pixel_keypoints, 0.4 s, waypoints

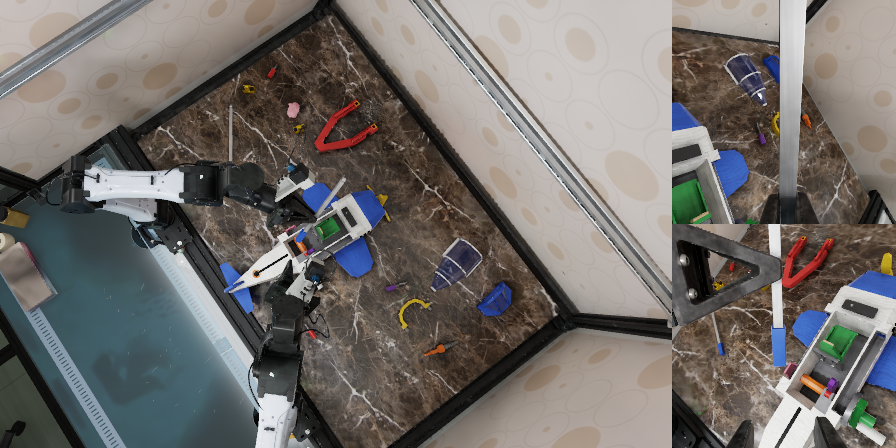R -85 98 1047, 5 -70 71, 85 40 34, 33. L -57 -16 1064, 87 37 34, -2 70 -72, 8. Camera 1346, 0 -15 -99

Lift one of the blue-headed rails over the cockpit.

R457614526450541523474557525 L425458499474496499475486494
